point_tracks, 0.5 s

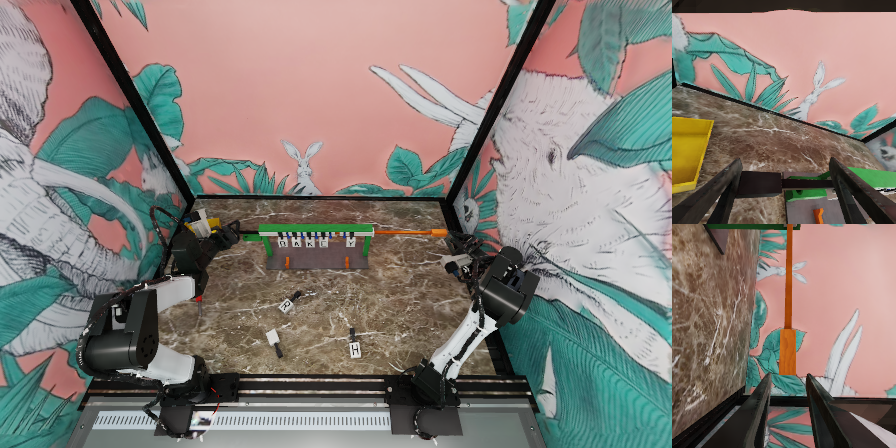R 384 44 920, -63 -60 48, 2 -64 -77, 37. L -358 7 894, 21 -63 75, 88 -22 -43, 91. Camera 897, 1 -63 -78
0: (481.8, 261.0, 0.862)
1: (447.2, 242.1, 0.942)
2: (453.0, 231.9, 0.897)
10: (206.2, 251.9, 0.804)
11: (239.0, 222.3, 0.871)
12: (215.1, 229.7, 0.918)

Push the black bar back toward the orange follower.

0: (481.9, 260.8, 0.862)
1: (447.3, 242.0, 0.942)
2: (453.1, 231.8, 0.897)
10: (211.5, 255.4, 0.809)
11: (244.9, 227.1, 0.878)
12: (221.2, 234.2, 0.926)
